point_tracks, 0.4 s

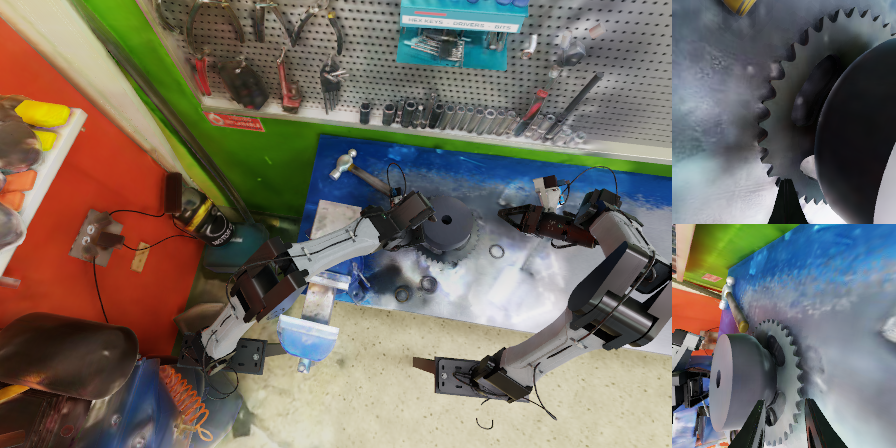R 425 -23 854, -69 -26 68, 66 16 74, 30. L 196 33 880, 47 12 88, 87 -21 -44, 0. Camera 890, -4 -33 -94
0: (558.8, 227.4, 0.773)
1: (501.9, 212.9, 0.836)
2: (507.6, 216.5, 0.872)
10: (397.2, 232.0, 0.775)
11: (415.2, 235.9, 0.876)
12: (407.7, 237.4, 0.885)

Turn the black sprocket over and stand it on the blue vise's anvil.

0: (543.9, 226.0, 0.820)
1: (491.5, 210.5, 0.877)
2: (494.9, 217.5, 0.914)
10: (397.2, 234.3, 0.801)
11: (414.5, 236.3, 0.902)
12: (407.3, 237.9, 0.911)
